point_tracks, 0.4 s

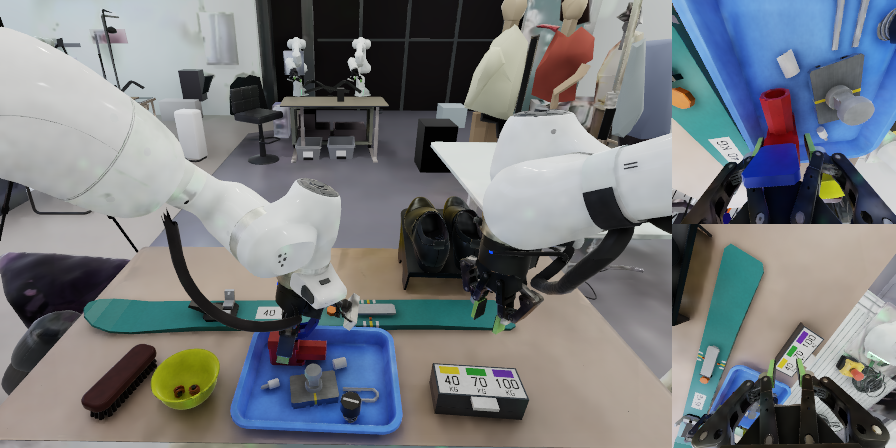R 259 161 631, 0 88 48, 52 41 -75, 32. L -98 238 729, -21 86 47, -4 47 -88, 62. Camera 590, 0 -88 -47
0: (504.1, 259.7, 0.573)
1: (476.4, 309.6, 0.650)
2: (501.9, 328.1, 0.611)
10: (295.7, 298.2, 0.673)
11: (282.6, 361.8, 0.692)
12: (289.4, 330.2, 0.765)

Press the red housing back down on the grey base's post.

0: (504.1, 259.7, 0.573)
1: (476.4, 309.7, 0.650)
2: (501.8, 328.0, 0.611)
10: (295.6, 299.5, 0.674)
11: (284.1, 354.2, 0.713)
12: (287.6, 338.0, 0.749)
